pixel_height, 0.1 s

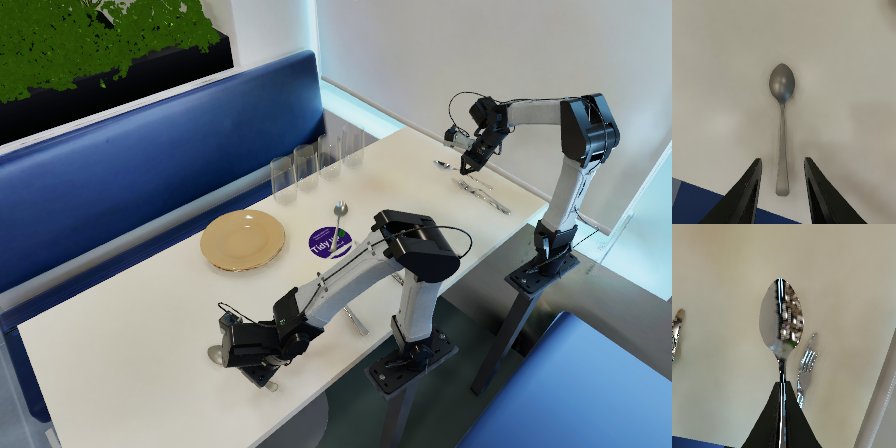R 396 806 1038, -27 94 20, 59 -1 81, 7. L -167 829 419, -43 87 25, 54 3 84, 45. Camera 901, 0 71 71, 100 0 0

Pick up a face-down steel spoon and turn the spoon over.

R469177092500502499493 L256373042503499497501
